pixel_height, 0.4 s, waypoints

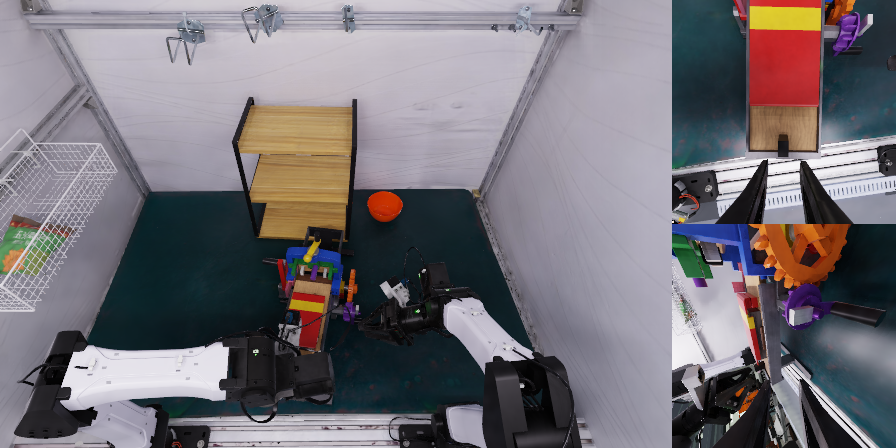R 70 752 342, -88 48 2, 48 87 -9, 30. L -91 723 239, 7 91 41, 99 0 -15, 33. Camera 873, 0 75 66, 100 0 0

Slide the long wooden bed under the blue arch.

R367329122500500500499 L293370122503501500491
